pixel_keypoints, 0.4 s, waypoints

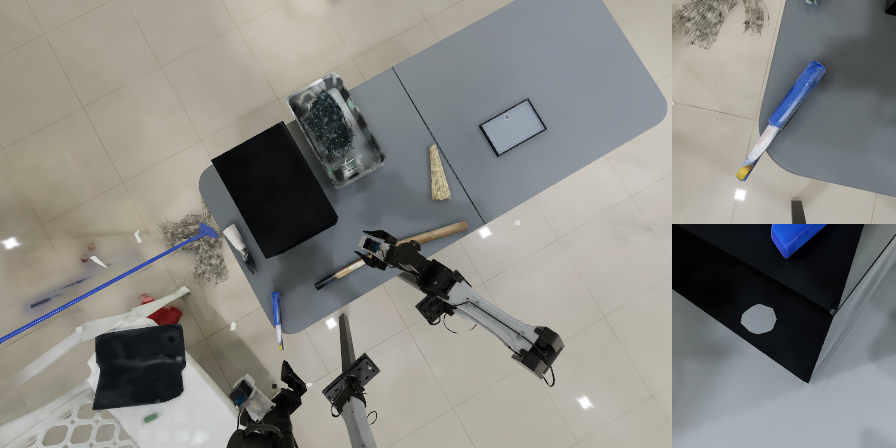R 84 59 784, -76 -30 58, 41 -91 6, 64. L -159 382 620, -33 -30 89, 74 -67 5, 95. Camera 960, 1 -5 -100

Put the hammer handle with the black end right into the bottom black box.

R580536523546560533543517535 L442806500
